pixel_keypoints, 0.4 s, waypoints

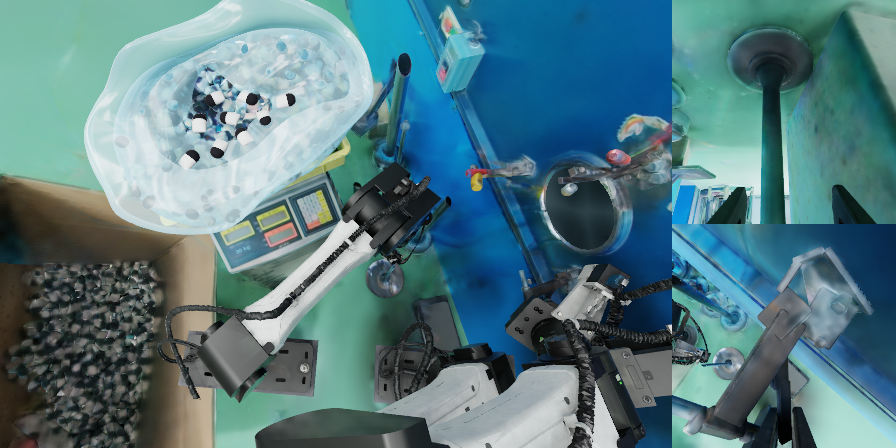R 318 135 510, 36 -16 92, 80 56 -21, 9. L 88 0 950, -32 -15 93, -81 55 -19, 50. Camera 1071, -4 -32 -95

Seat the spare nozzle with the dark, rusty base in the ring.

R722690503695625502706638507 L550498503519496500542474501
